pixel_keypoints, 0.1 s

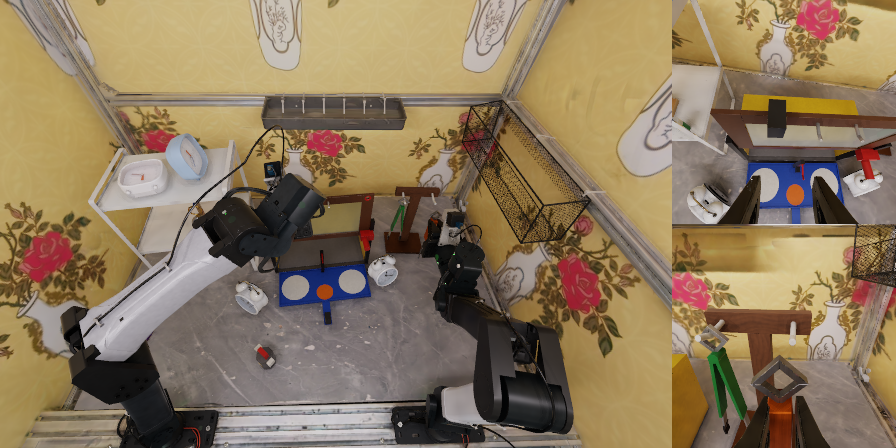R 270 1 775, -7 -73 67, 100 -4 5, 16. L -101 -19 615, -2 -23 97, 99 -15 -1, 39. Camera 801, 1 -65 -76

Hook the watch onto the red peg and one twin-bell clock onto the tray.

R610571425583513424590509423 L428514469469494460443512487
